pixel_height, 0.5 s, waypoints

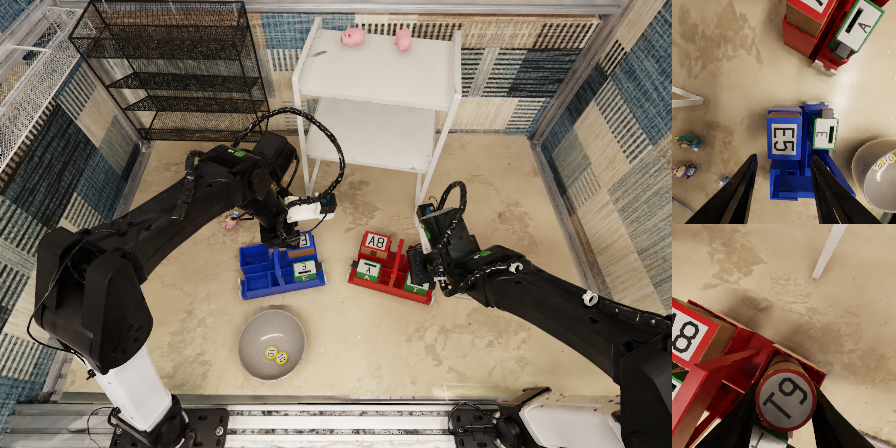R 179 675 315, -10 87 49, 98 0 20, 52. L -96 621 351, 26 96 8, 19 3 -98, 52. Camera 744, -1 86 52, 100 1 0

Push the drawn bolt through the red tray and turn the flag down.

R443268117489519507499 L293234124500500500499
